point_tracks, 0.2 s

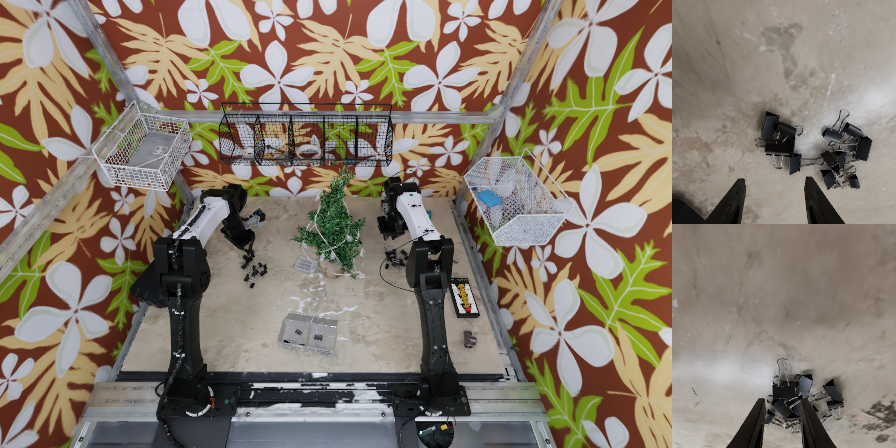R 192 48 1026, -3 58 81, 99 -11 11, 25. L -322 80 995, 1 62 79, 77 50 -40, 38. Camera 891, 0 -64 -77
0: (395.6, 217.4, 0.928)
1: (383.0, 238.0, 1.024)
2: (395.0, 236.5, 1.029)
10: (234.4, 225.8, 0.901)
11: (249.7, 251.1, 0.984)
12: (239.1, 242.3, 1.007)

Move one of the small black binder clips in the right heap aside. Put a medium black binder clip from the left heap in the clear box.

0: (395.1, 218.3, 0.933)
1: (382.7, 239.3, 1.027)
2: (394.5, 237.8, 1.032)
10: (234.4, 225.8, 0.901)
11: (249.8, 251.2, 0.984)
12: (239.1, 242.2, 1.007)
